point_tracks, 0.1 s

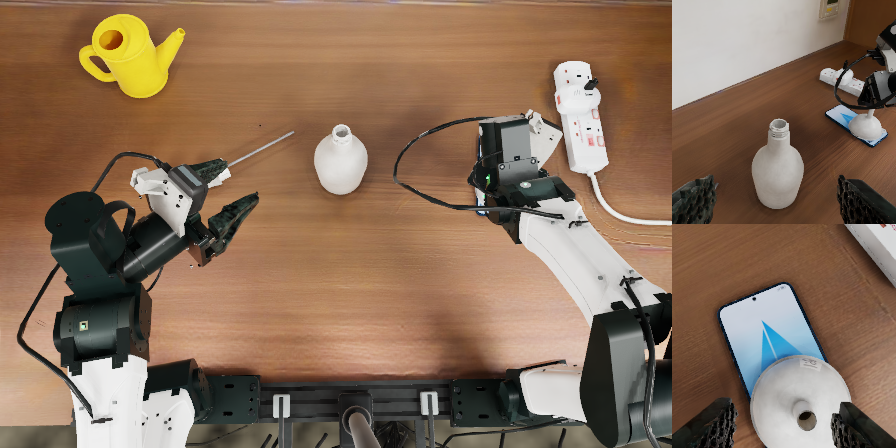R 278 -89 893, 29 -29 91, 86 49 -13, 42. L -127 -47 681, 70 -58 41, 70 68 -22, 55. Camera 929, 0 -30 -95
0: (508.0, 185.1, 0.784)
1: (491.5, 159.4, 0.897)
2: (526.3, 177.6, 0.890)
10: (149.9, 244.2, 0.632)
11: (252.3, 206.4, 0.673)
12: (212.4, 165.7, 0.690)

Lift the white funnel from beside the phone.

0: (509.0, 189.4, 0.813)
1: (491.2, 168.1, 0.929)
2: (525.7, 185.1, 0.920)
